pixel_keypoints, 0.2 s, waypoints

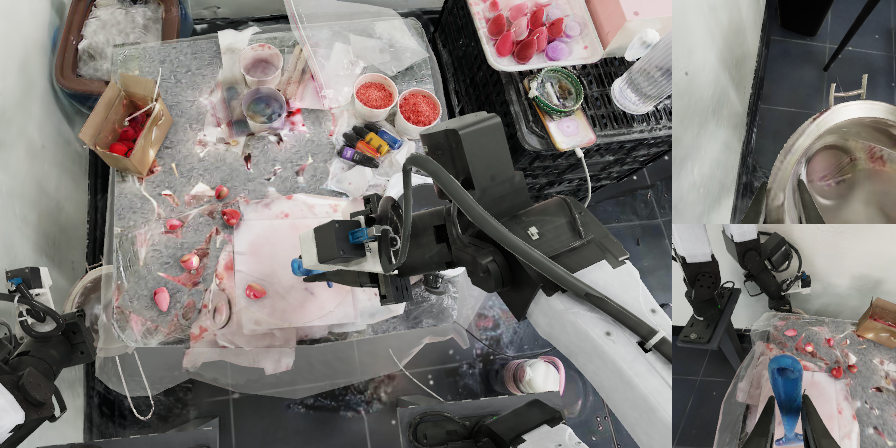R -23 44 483, -89 22 39, -15 -97 20, 17. L -393 139 703, -16 -31 94, 97 -22 10, 19. Camera 682, 5 -29 -96

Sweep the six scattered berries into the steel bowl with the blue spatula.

R611548560493578500492550503 L203710500245638499232642502
